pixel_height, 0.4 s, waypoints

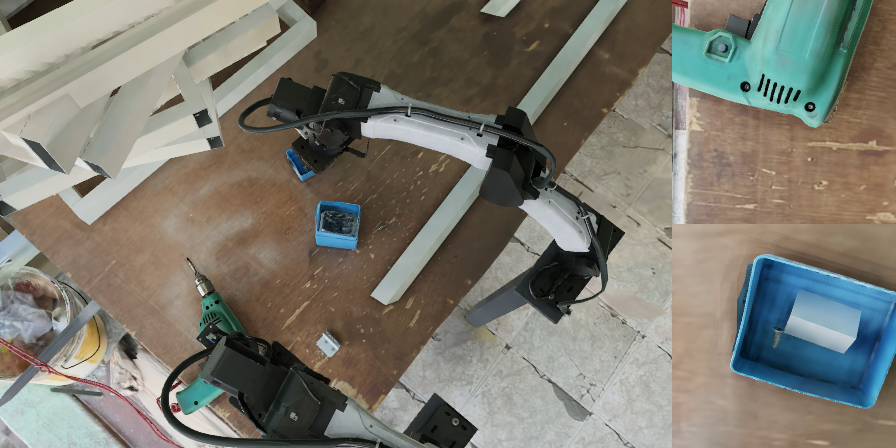R -30 1023 413, -17 98 11, 70 4 71, 5. L -115 937 29, -32 93 16, 60 7 80, 27. Camera 1135, 0 96 27, 100 0 0

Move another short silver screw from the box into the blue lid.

R316143074490532502497 L262342194490537504499
